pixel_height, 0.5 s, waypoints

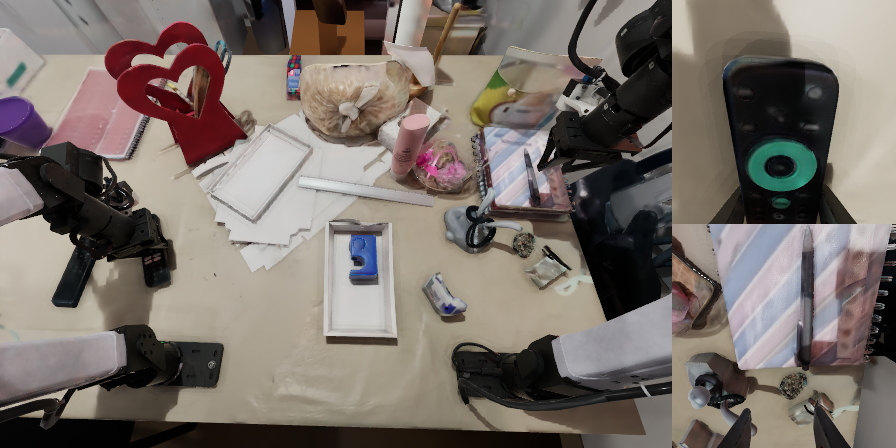R 380 410 277, 0 100 1, 99 0 -12, 38. L -384 532 167, 1 100 -1, 92 0 39, 44. Camera 550, -1 92 38, 100 1 0

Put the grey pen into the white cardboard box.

R553170107498493499498 L151248018500500500486
